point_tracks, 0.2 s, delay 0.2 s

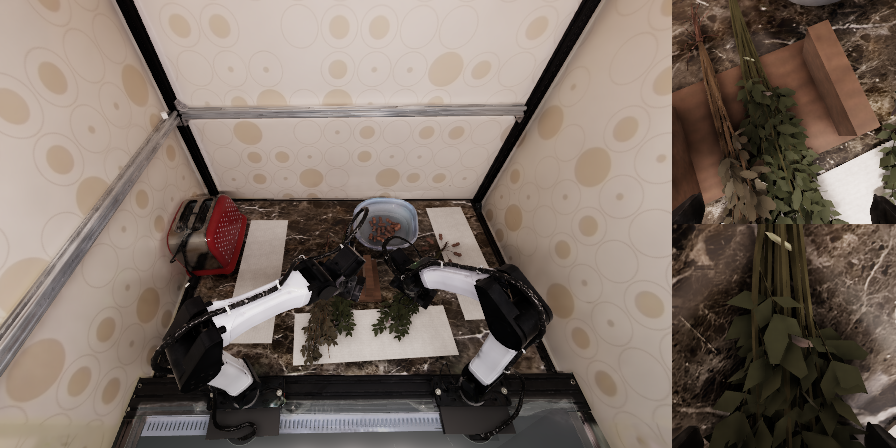R 262 228 940, 26 35 90, 77 49 -41, 91. L 16 166 813, 20 14 97, 92 30 -23, 94. Camera 896, 0 -64 -77
0: (412.6, 285.6, 0.832)
1: (399.0, 281.4, 0.963)
2: (427.6, 300.6, 0.917)
10: (333.2, 282.7, 0.697)
11: (359.8, 287.0, 0.800)
12: (323.9, 273.5, 0.826)

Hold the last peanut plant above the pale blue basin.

0: (432.1, 276.9, 0.768)
1: (413.3, 274.6, 0.898)
2: (445.7, 294.0, 0.854)
10: (342.3, 281.0, 0.700)
11: (368.1, 286.1, 0.802)
12: (332.2, 271.9, 0.830)
